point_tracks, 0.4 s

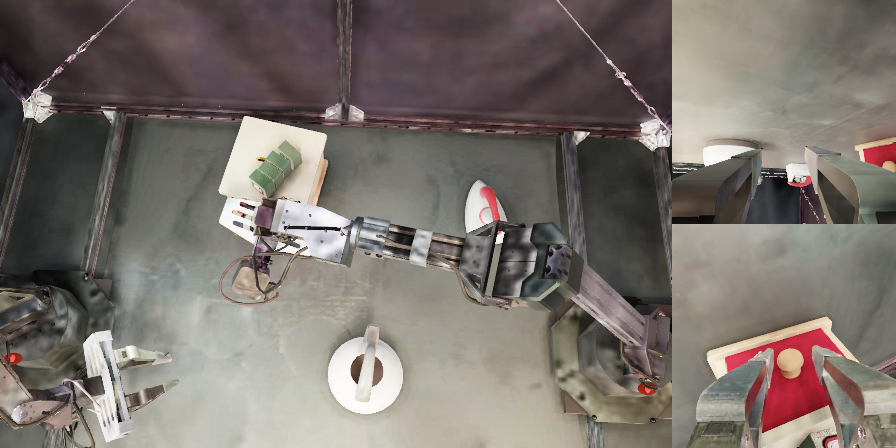R -128 8 1025, -27 7 96, -91 -35 -23, 31. L -259 228 938, 67 0 75, -37 -87 33, 31. Camera 1037, 0 -34 -94
0: (272.7, 223.1, 0.910)
1: (274.4, 233.7, 1.031)
2: (246.1, 223.2, 1.019)
10: (92.8, 387.8, 0.848)
11: (163.2, 356.4, 0.946)
12: (172.5, 387.5, 0.930)

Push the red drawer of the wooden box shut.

0: (274.1, 233.4, 0.851)
1: (281.3, 245.6, 0.974)
2: (239.5, 231.2, 0.958)
10: (92.8, 387.8, 0.848)
11: (162.4, 353.6, 0.948)
12: (173.4, 390.5, 0.928)
